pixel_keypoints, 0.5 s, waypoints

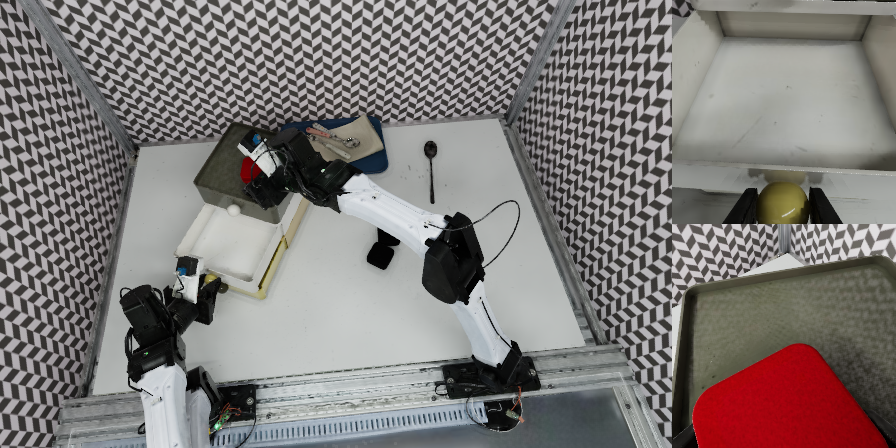R -170 -103 892, -70 -10 71, 53 -74 42, 84. L -278 126 892, 28 -49 83, 95 25 -17, 29. Camera 942, -2 -49 -87

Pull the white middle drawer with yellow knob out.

R460441516415470520443418522 L340646492383595493366587492
